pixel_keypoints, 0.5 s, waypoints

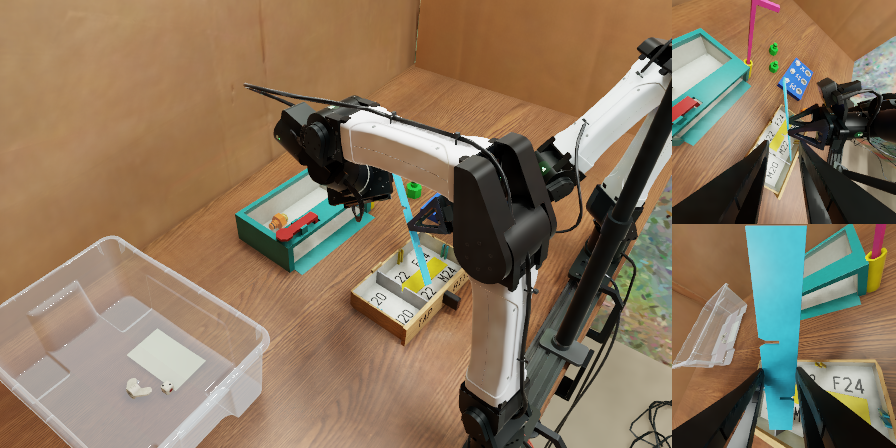R 148 2 979, -85 29 44, 46 -4 89, 33. L 71 -57 889, 44 12 89, 89 -18 -41, 32. Camera 779, 0 -75 -66

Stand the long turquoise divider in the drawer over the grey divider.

R642484475571503479580507474 L522433523565448520539456518
